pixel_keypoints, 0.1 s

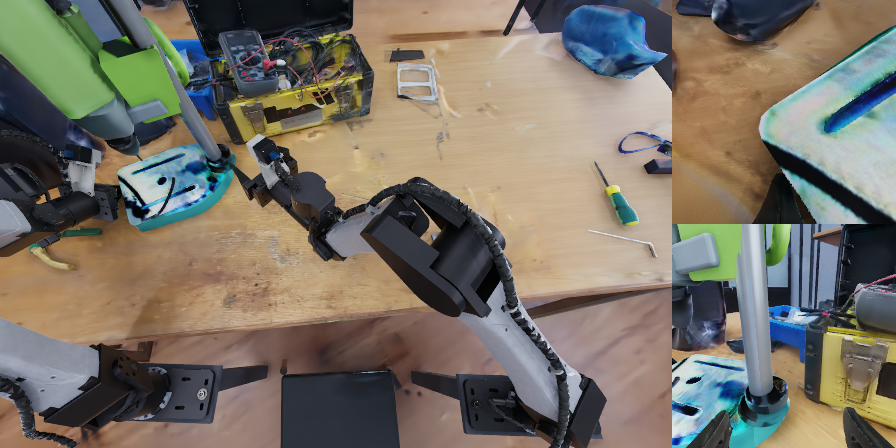R -174 -134 567, -73 -66 19, 68 -66 30, 72. L -489 -78 643, 9 -43 90, 99 14 -4, 0. Camera 557, -1 -43 -90

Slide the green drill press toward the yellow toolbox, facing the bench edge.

R455458500397420502430382499 L249479499305450495297448498
